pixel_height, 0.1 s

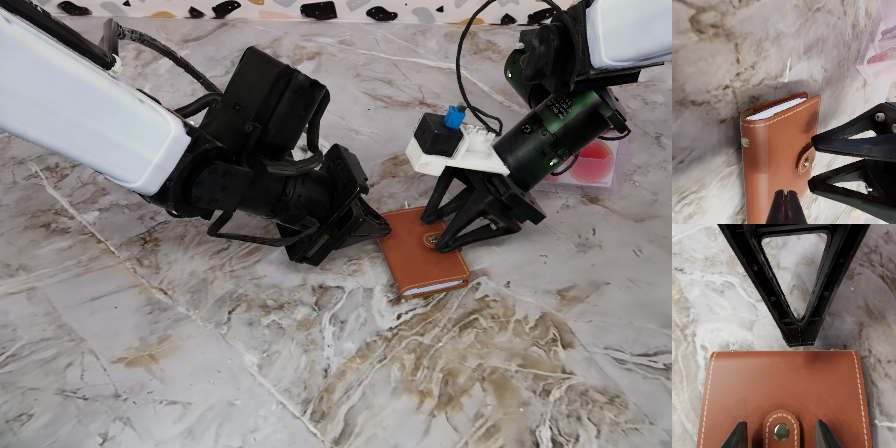R 105 478 423, -68 70 -22, -25 5 97, 37. L 39 468 417, 71 66 24, 62 -75 22, 0. Camera 517, -1 74 67, 100 1 0

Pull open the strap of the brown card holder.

R443221040505500500501 L378226049500500500500
